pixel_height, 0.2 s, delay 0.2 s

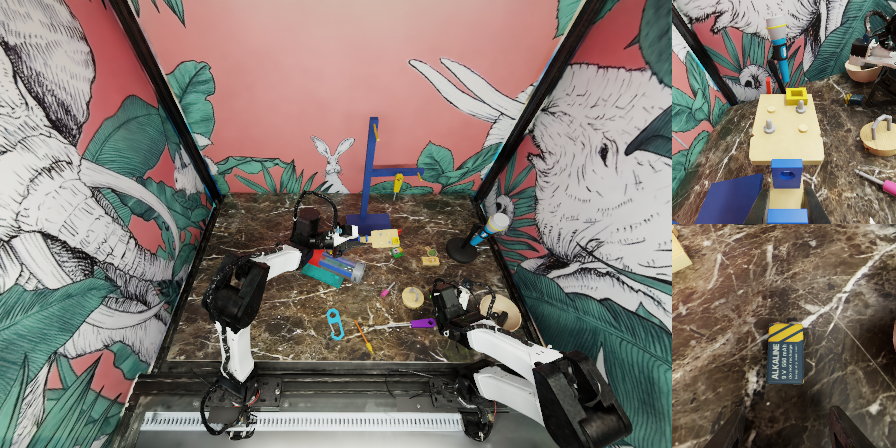R 373 861 342, 40 73 56, 82 -2 -57, 54. L 77 702 494, 98 17 12, 5 35 -94, 20. Camera 886, 0 78 62, 100 0 0

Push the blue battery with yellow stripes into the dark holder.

R452305028502502499501 L361240184500500500480
